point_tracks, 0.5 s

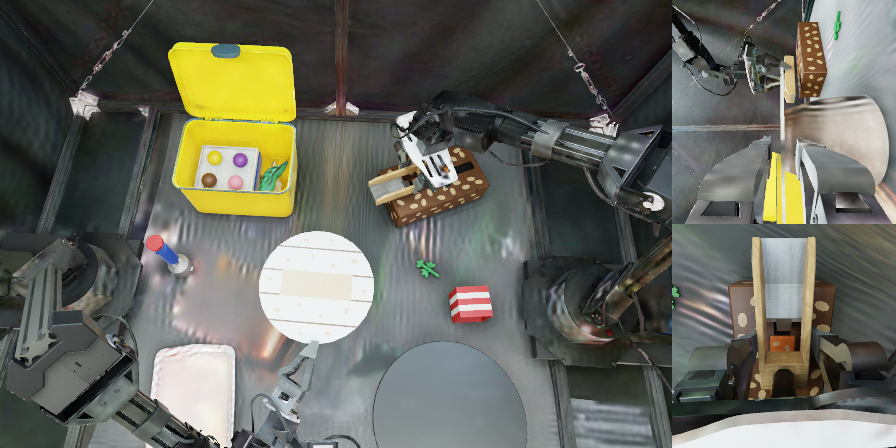R 148 -90 871, -2 35 94, -36 -87 32, 46. L -39 201 738, 51 -79 34, -1 38 92, 17. Camera 871, 0 -37 -93
0: (425.3, 145.5, 0.759)
1: (419.8, 191.9, 0.860)
2: (405.6, 163.3, 0.882)
10: (272.0, 415.0, 0.697)
11: (312.9, 347.9, 0.755)
12: (312.1, 344.9, 0.721)

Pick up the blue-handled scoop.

0: (424.4, 146.4, 0.763)
1: (418.3, 190.1, 0.866)
2: (406.9, 167.2, 0.884)
10: (225.3, 425.1, 0.664)
11: (274.0, 357.1, 0.731)
12: (266.4, 348.8, 0.693)
